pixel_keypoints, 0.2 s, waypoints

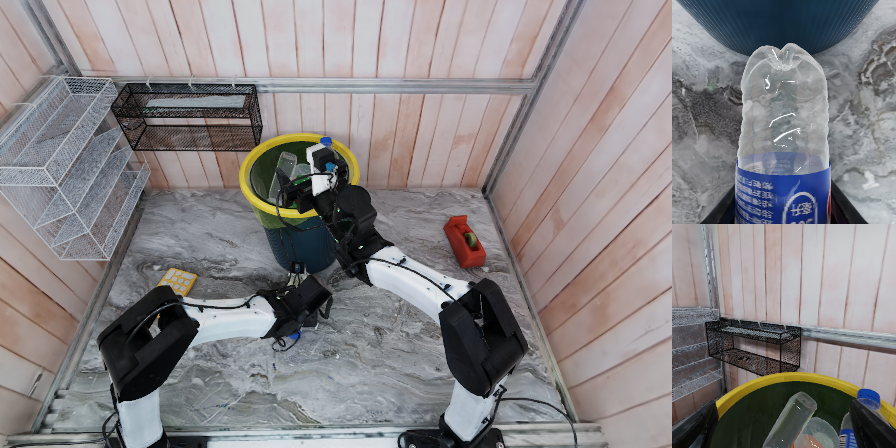R -72 -122 751, -53 -77 36, 84 -42 35, 90. L -94 210 928, 1 7 100, 100 5 -1, 51. Camera 874, 1 -64 -77

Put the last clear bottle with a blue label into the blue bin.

R505492471447440471498408474 L451636447469624453449622455
